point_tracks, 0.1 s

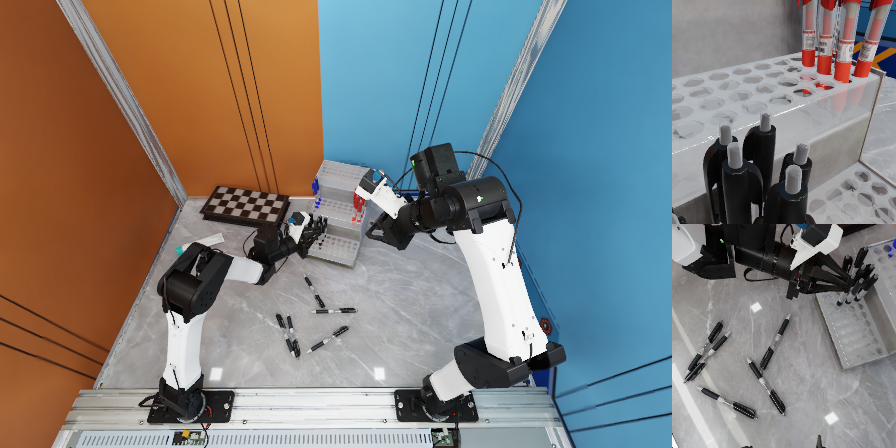R 82 12 619, -57 21 80, 56 -62 56, 27. L -62 25 956, 79 -38 49, 61 59 -52, 15. Camera 878, 0 -65 -76
0: (419.5, 217.1, 0.523)
1: (369.0, 237.0, 0.606)
2: (379.8, 223.1, 0.632)
10: (285.0, 247.1, 0.898)
11: (320.2, 235.0, 0.947)
12: (313.9, 228.5, 0.965)

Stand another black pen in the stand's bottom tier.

0: (419.6, 217.1, 0.523)
1: (369.0, 237.1, 0.606)
2: (379.9, 223.0, 0.632)
10: (285.3, 246.6, 0.899)
11: (319.0, 233.4, 0.953)
12: (315.5, 229.7, 0.964)
